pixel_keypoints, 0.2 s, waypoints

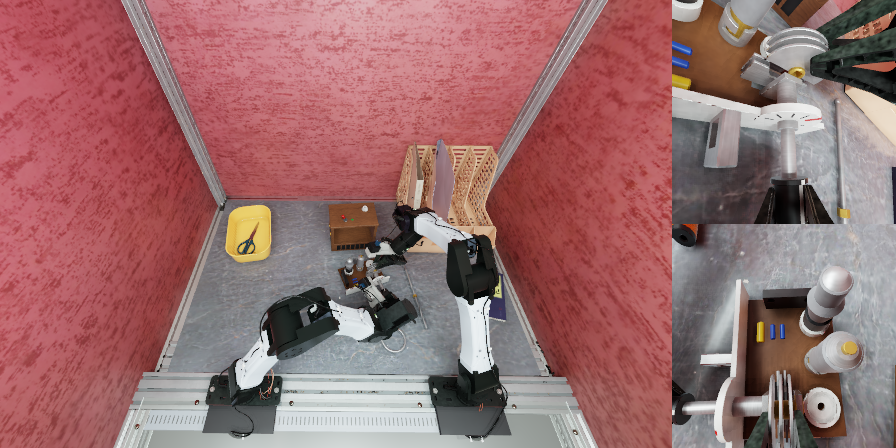R 146 143 953, -60 65 45, -33 -73 60, 15. L 166 237 914, 22 -27 94, 72 -60 -34, 19. Camera 891, 1 -63 -77

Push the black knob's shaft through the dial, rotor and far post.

R564531505542566509539558502 L547636500553601502545608498
